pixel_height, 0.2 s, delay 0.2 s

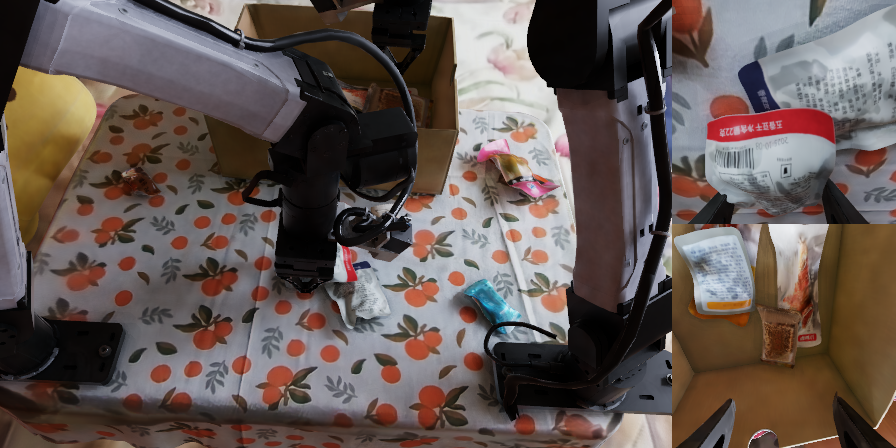R 88 415 585, 6 98 16, 16 -17 97, 69. L -34 536 322, -6 100 -3, -4 -3 -100, 58. Camera 557, 0 81 58, 100 0 0

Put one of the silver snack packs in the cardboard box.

R428034184502514506501 L313237066502500495497
